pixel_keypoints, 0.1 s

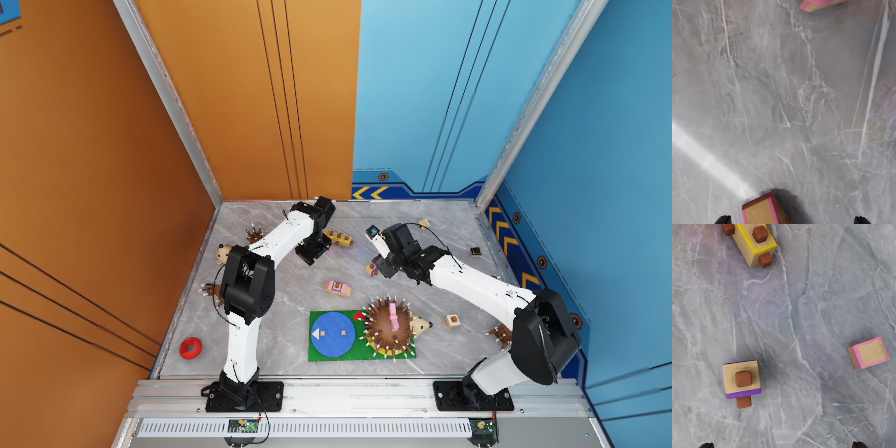R 153 100 866, -17 1 98, 75 -64 14, 60. L -71 112 926, -2 54 84, 67 -62 41, 56. Camera 884, -1 -65 -76

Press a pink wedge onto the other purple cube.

R561543548537567523554540546 L473514516483523521462543525
